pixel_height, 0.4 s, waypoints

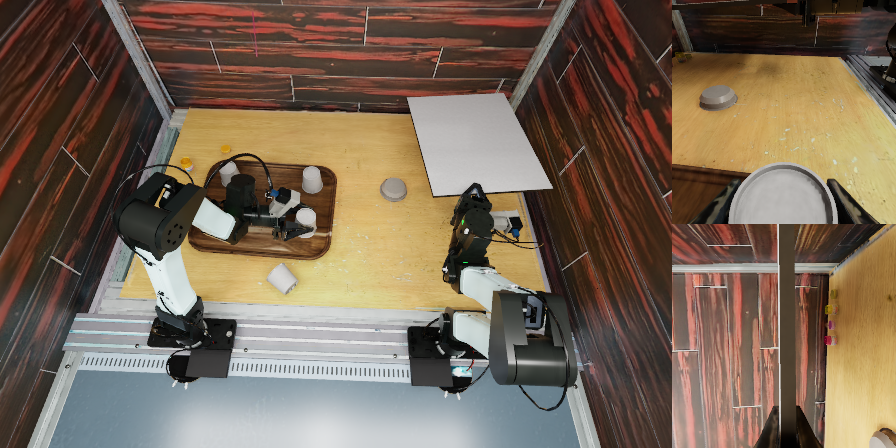R 346 695 506, 35 5 93, 0 100 -5, 9. L -61 791 474, 98 20 3, 4 -2 -100, 55. Camera 886, 1 86 50, 100 -1 0

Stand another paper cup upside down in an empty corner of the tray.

R475189190500500500491 L311224065499500501497
